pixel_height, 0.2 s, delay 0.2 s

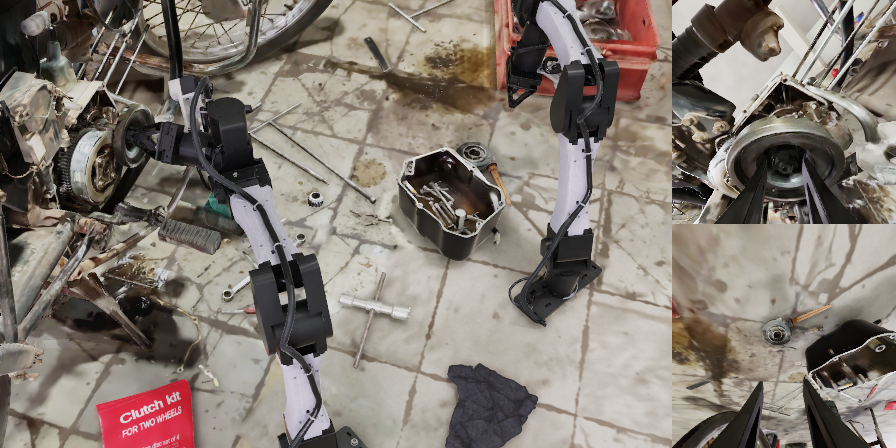R 377 1058 1251, -12 99 1, -14 -1 -99, 38. L -327 864 921, -95 2 30, 22 73 65, 33. Camera 1261, 0 76 65, 100 0 0

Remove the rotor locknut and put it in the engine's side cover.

R514098199497501499501 L138136397500500500499
